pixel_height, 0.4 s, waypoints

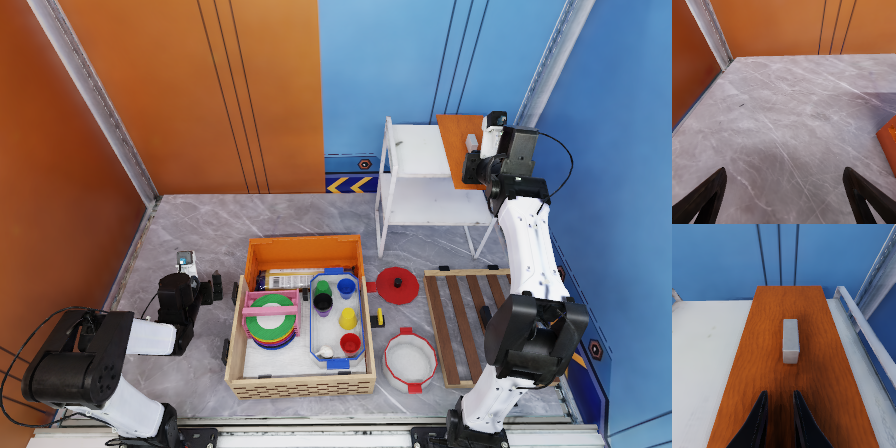R 317 534 655, 0 43 90, 100 2 -1, 21. L -375 810 521, -16 41 90, 99 9 14, 97. Camera 891, -1 76 65, 100 1 0

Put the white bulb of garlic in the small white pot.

R442207344472469485499 L197276082
